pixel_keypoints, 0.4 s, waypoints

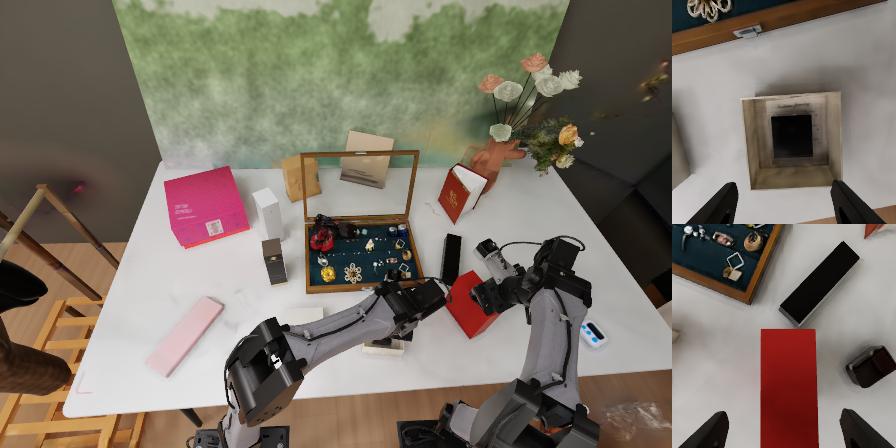R 358 151 771, -13 15 98, 90 -40 18, 77. L 117 239 785, 1 33 94, 99 14 -6, 66. Camera 879, 2 -63 -78

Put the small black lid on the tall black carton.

R684600500632610499667582501 L558655536568663530530657528
